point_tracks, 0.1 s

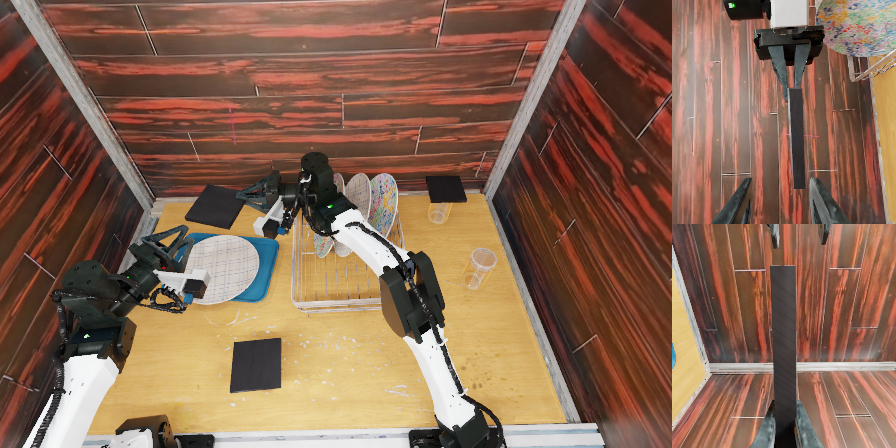R -209 -61 799, -100 3 0, -2 -64 -77, 12. L -301 26 710, 50 -68 54, -4 60 80, 40. Camera 898, -2 -64 -77
0: (296.1, 195.2, 0.799)
1: (244.2, 201.8, 0.811)
2: (241.0, 191.9, 0.786)
10: (136.7, 283.2, 0.646)
11: (189.4, 245.4, 0.734)
12: (180.3, 228.1, 0.686)

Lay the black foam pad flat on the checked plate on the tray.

0: (296.1, 195.2, 0.799)
1: (243.6, 200.0, 0.806)
2: (241.6, 193.8, 0.791)
10: (137.4, 282.6, 0.653)
11: (189.0, 246.5, 0.745)
12: (180.1, 228.3, 0.699)
